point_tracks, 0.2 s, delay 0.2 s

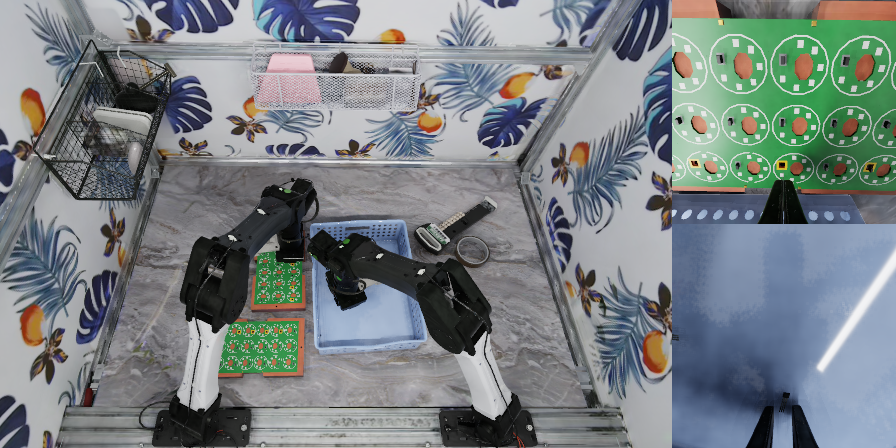R 21 191 1026, -3 55 84, 41 77 -49, 14. L -113 88 1050, -2 56 83, -5 -83 55, 2. Camera 981, 2 -55 -84
0: (346.6, 279.0, 0.925)
1: (341.5, 293.9, 1.034)
2: (347.2, 305.4, 1.017)
10: (288.7, 233.2, 0.950)
11: (292.2, 254.4, 1.056)
12: (292.1, 261.8, 1.044)

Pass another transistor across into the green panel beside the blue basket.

0: (346.0, 278.8, 0.928)
1: (341.4, 294.0, 1.036)
2: (346.9, 305.4, 1.019)
10: (288.9, 234.5, 0.955)
11: (292.0, 256.3, 1.060)
12: (292.0, 263.0, 1.048)
